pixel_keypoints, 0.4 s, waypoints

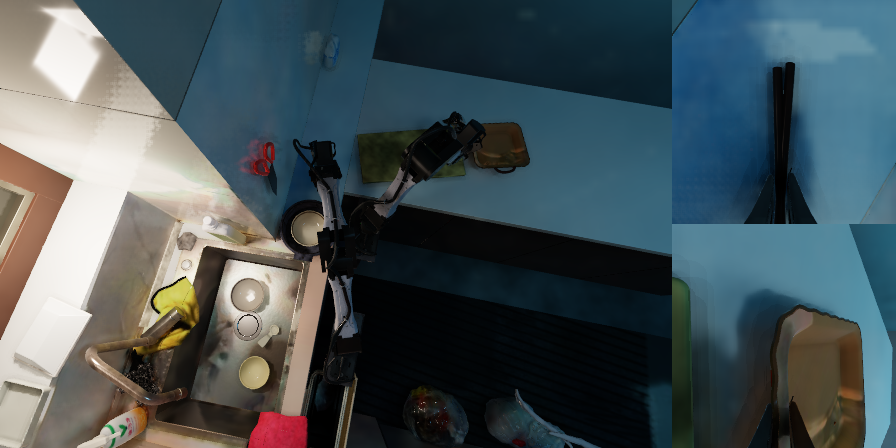R 508 -301 1182, 64 -29 71, 67 -24 -71, 9. L -40 -184 1162, -4 -18 98, 92 -38 -3, 8. Camera 1088, 0 -27 -96

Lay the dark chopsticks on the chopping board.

R623387506631381503636378510 L491427506493425506488427506
